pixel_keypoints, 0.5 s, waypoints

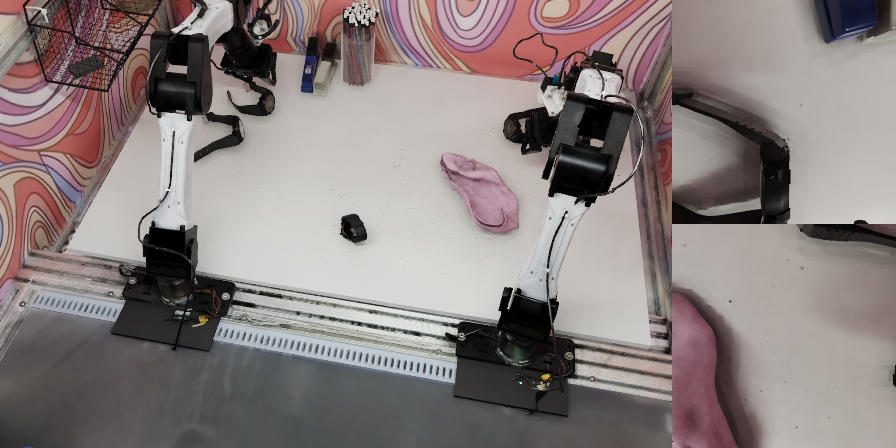R 405 -147 1367, -20 33 92, 98 2 21, 63. L -165 -319 1526, 28 39 88, 91 17 -37, 56. Camera 1053, 0 -65 -76

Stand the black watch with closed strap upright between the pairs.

R698358475649400478693396478 L402228495441280495409274496
